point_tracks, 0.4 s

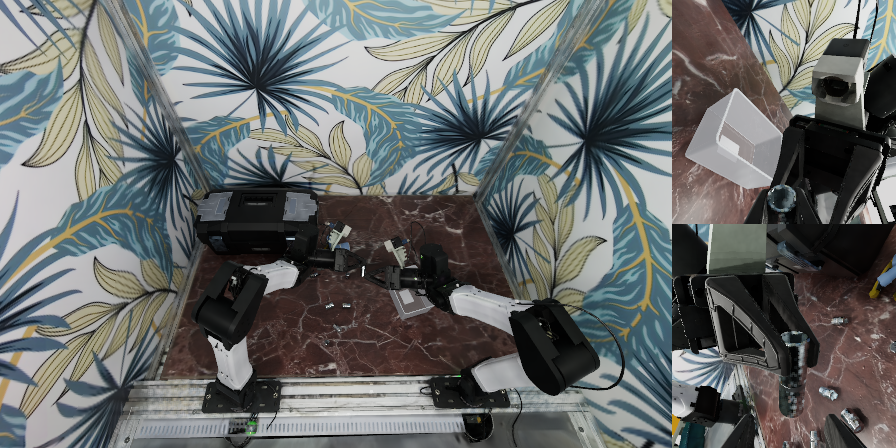R 102 152 813, -94 0 35, 35 15 93, 41. L 77 114 829, 98 10 15, 16 -13 -98, 15. Camera 896, 1 -61 -79
0: (413.5, 278.7, 0.771)
1: (368.5, 276.3, 0.785)
2: (373.3, 275.8, 0.841)
10: (321.8, 259.0, 0.811)
11: (363.3, 262.4, 0.811)
12: (360.3, 262.4, 0.846)

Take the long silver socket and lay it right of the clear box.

0: (407.7, 277.6, 0.777)
1: (363.3, 273.7, 0.793)
2: (368.6, 273.6, 0.849)
10: (321.8, 259.0, 0.811)
11: (362.6, 262.4, 0.819)
12: (360.9, 262.4, 0.838)
